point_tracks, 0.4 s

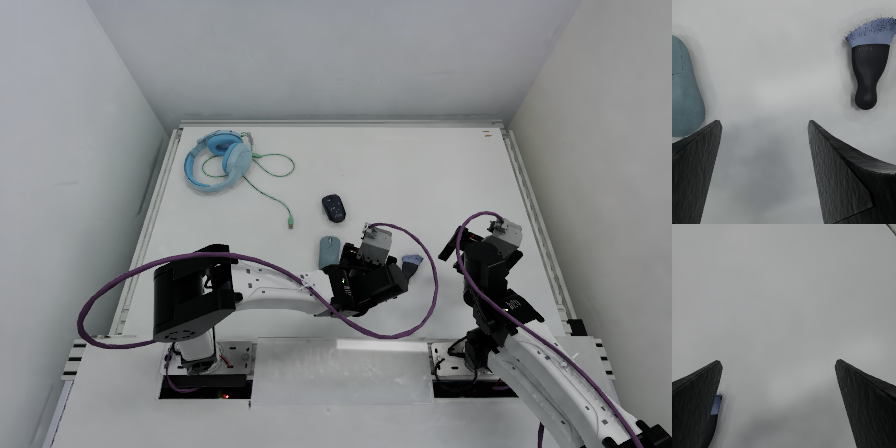R 324 61 816, 31 -56 77, 91 41 -8, 92. L 71 109 824, 23 -38 90, 95 30 -12, 67. Camera 856, 0 -49 -87
0: (469.8, 283.6, 0.723)
1: (448.6, 239.6, 0.820)
2: (492.2, 258.8, 0.811)
10: (356.3, 297.1, 0.717)
11: (382.4, 274.5, 0.819)
12: (348.2, 263.4, 0.829)

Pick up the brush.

0: (469.8, 283.6, 0.723)
1: (448.6, 239.6, 0.820)
2: (492.2, 258.7, 0.811)
10: (385.2, 298.6, 0.721)
11: (411.8, 272.2, 0.812)
12: (377.7, 260.1, 0.827)
